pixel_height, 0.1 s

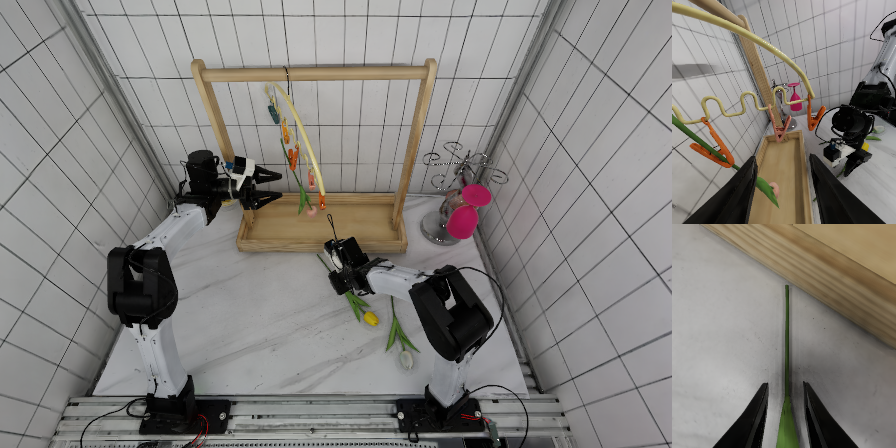R 10 841 494, -31 84 45, 83 0 56, 33. L -153 561 603, 100 1 10, 9 27 -96, 53. Camera 879, 0 76 64, 100 0 0

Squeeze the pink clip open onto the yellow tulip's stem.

R340281014500500500499 L277186318500500500501
